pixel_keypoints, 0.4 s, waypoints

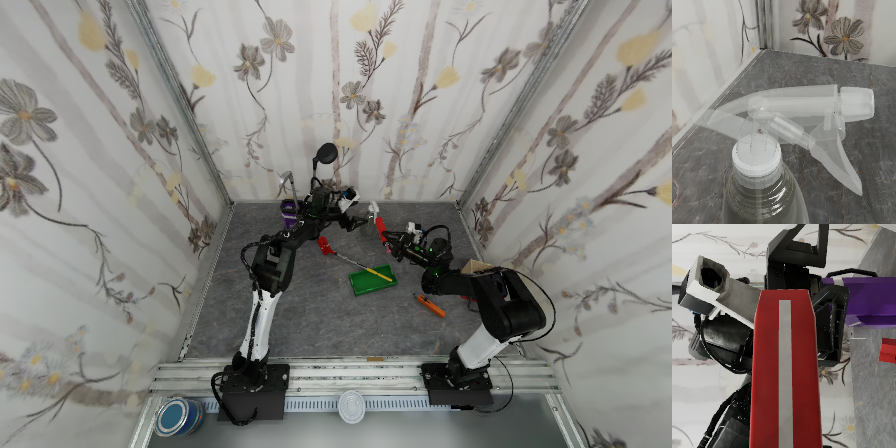R 168 43 853, -80 -48 35, -2 62 79, 27. L 93 -47 966, 92 -6 40, 30 76 -58, 96. Camera 897, 1 -63 -78

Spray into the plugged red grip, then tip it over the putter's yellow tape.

R579541511549512525547517499 L504484516538501513525467520
